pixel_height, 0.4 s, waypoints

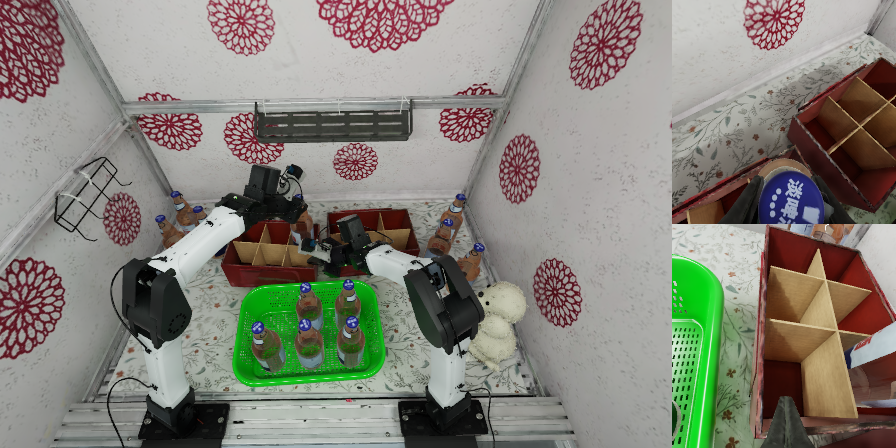R -82 731 506, -81 55 21, 9 -25 96, 0. L -113 614 623, 44 62 65, 84 -2 -55, 36. Camera 865, -1 74 67, 100 1 0

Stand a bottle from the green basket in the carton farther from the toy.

R312265124496501497500 L302217201505501497464
